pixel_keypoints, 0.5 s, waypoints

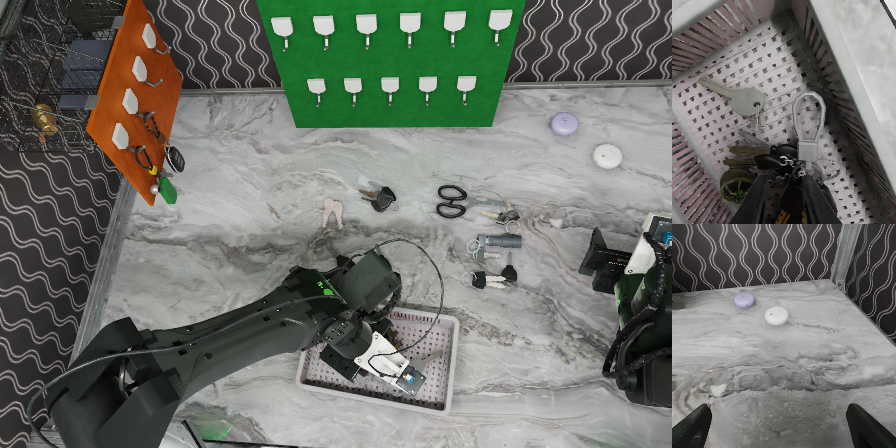R 452 26 810, 26 -68 69, 97 19 -18, 90. L 60 207 811, 38 50 77, -60 77 -21, 24. Camera 868, -11 -45 -89

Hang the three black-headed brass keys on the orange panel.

R801616500 L512664491537727485552695484
